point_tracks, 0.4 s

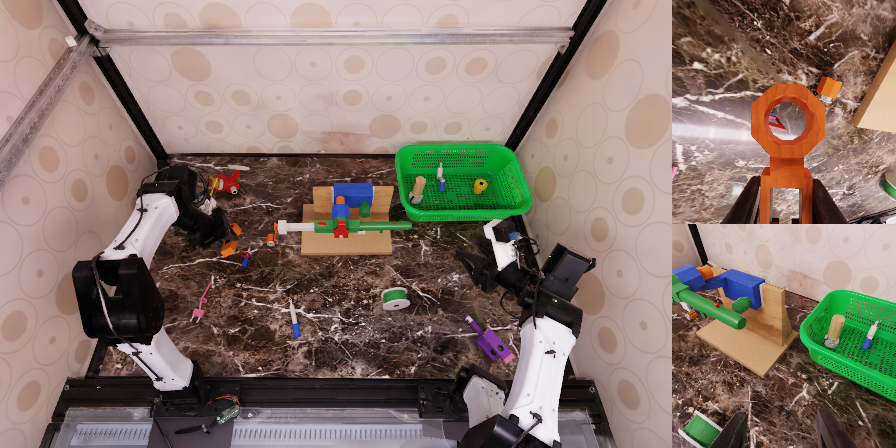R 290 54 766, -53 -46 71, 83 -46 31, 43. L -277 41 911, 37 38 85, 86 -48 -16, 30. Camera 912, 0 -53 -85
0: (519.8, 281.0, 0.680)
1: (459.6, 256.2, 0.756)
2: (480.4, 242.1, 0.776)
10: (195.4, 221.7, 0.810)
11: (236.3, 235.2, 0.907)
12: (220.6, 244.3, 0.915)

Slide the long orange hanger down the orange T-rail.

0: (519.9, 281.0, 0.681)
1: (459.5, 256.2, 0.756)
2: (480.5, 242.0, 0.776)
10: (194.4, 215.8, 0.797)
11: (236.5, 235.2, 0.883)
12: (231.2, 241.1, 0.883)
